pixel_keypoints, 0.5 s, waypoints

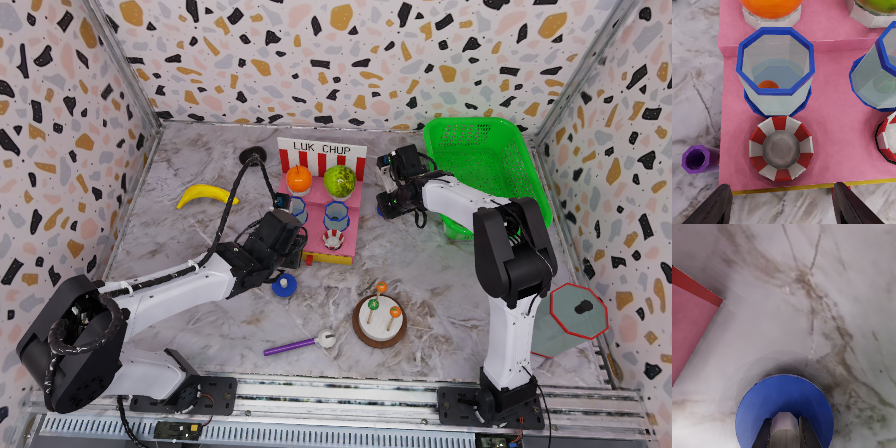R 137 -46 990, -17 11 98, 92 -33 20, 15. L -113 36 856, 12 -20 97, 98 16 -9, 60. Camera 843, 2 -53 -85

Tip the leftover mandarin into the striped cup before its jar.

R569461500548476501558471499 L438515546474487526437474530
